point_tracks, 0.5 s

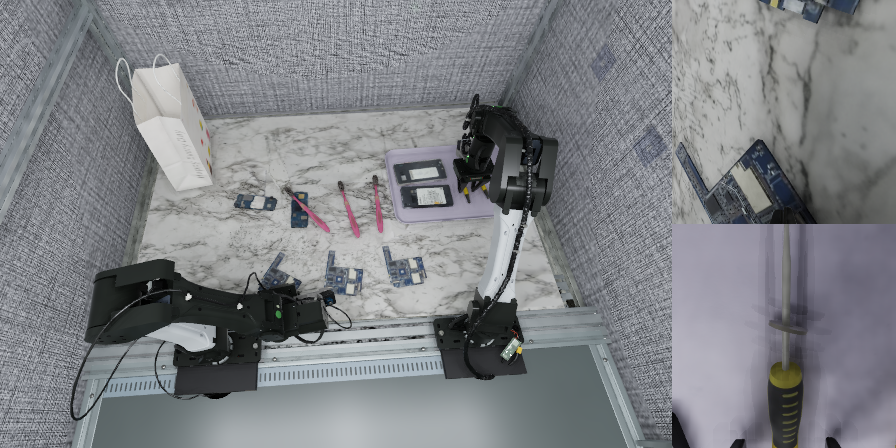R 379 -106 1055, 3 59 81, 100 -9 3, 35. L -112 174 912, 3 -19 98, 21 96 18, 0. Camera 902, -2 -48 -88
0: (478.4, 156.8, 0.958)
1: (457.4, 188.2, 1.054)
2: (475.9, 186.6, 1.056)
10: (283.2, 314.2, 0.794)
11: (292.4, 297.1, 0.914)
12: (290.6, 289.8, 0.910)

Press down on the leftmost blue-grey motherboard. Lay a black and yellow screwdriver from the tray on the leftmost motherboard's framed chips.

0: (477.6, 159.6, 0.962)
1: (457.1, 191.2, 1.057)
2: (475.5, 189.5, 1.059)
10: (281.0, 315.3, 0.802)
11: (289.7, 299.9, 0.922)
12: (288.0, 292.4, 0.919)
